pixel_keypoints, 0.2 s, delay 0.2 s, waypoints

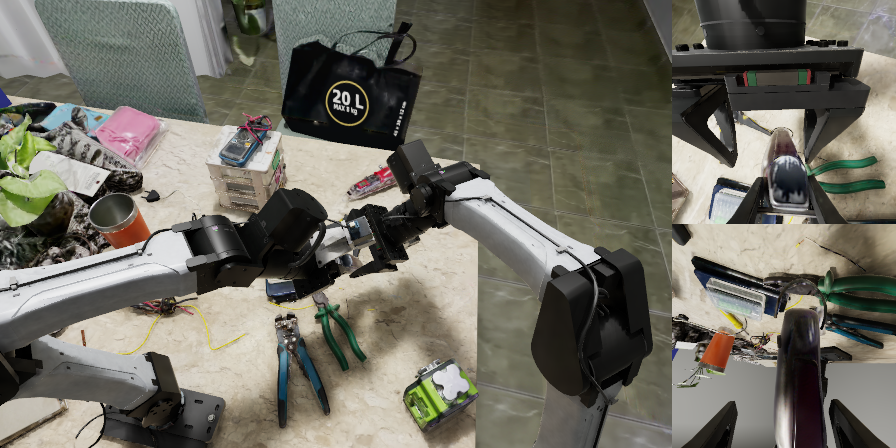R 23 55 720, -72 47 51, 34 88 -33, 69. L 3 62 679, 57 11 82, 32 89 -33, 33. Camera 778, 0 -60 -80

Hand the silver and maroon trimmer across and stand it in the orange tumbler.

R582490490518506498537578494 L449541479503551487499535471
